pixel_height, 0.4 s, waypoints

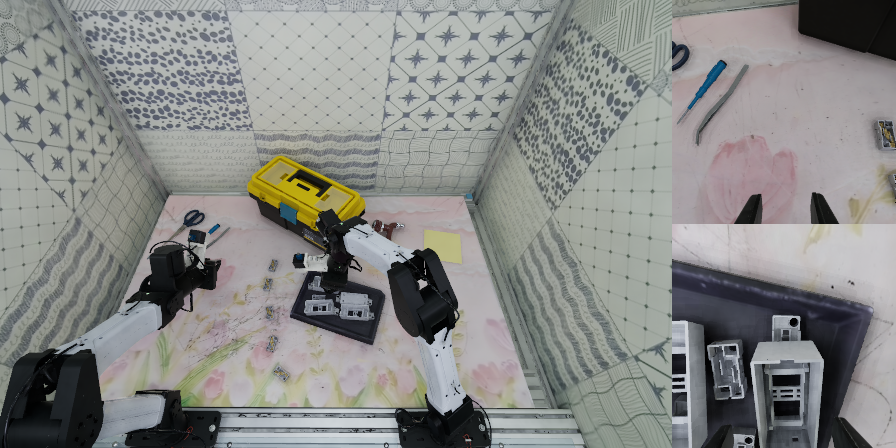R -20 830 465, -25 97 -1, 7 2 100, 55. L -340 761 483, 14 59 80, 98 0 -17, 28. Camera 886, 0 77 63, 100 0 0

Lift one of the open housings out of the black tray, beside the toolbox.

R328282044502502502499 L212263125500501500501
